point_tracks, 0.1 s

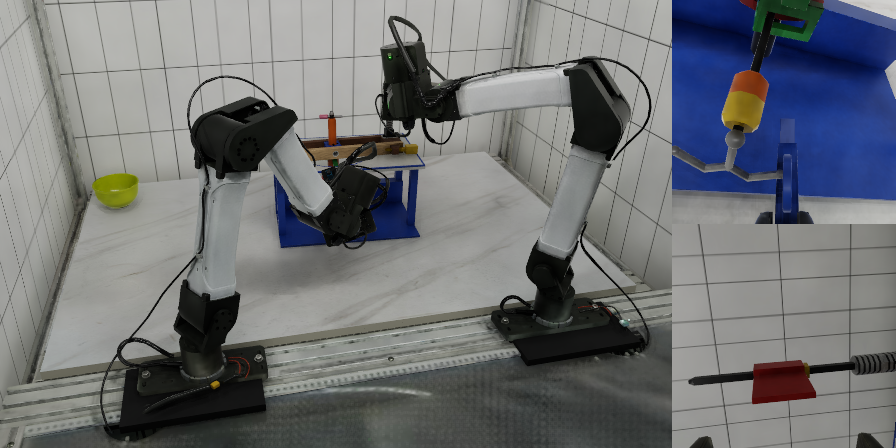R 124 -277 1211, 3 -39 92, -2 92 39, 64. L 27 0 1268, 7 1 100, 94 -33 -6, 9. Camera 685, 0 -87 -49
0: (402.3, 97.2, 1.101)
1: (399.2, 63.9, 1.195)
2: (396.5, 106.2, 1.228)
10: (346.2, 223.5, 1.148)
11: (355.7, 221.6, 1.267)
12: (342.6, 226.2, 1.269)

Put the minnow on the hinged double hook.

0: (402.3, 97.1, 1.101)
1: (399.2, 63.8, 1.195)
2: (396.5, 106.2, 1.228)
10: (343.1, 222.8, 1.147)
11: (352.4, 220.3, 1.265)
12: (343.4, 223.6, 1.267)
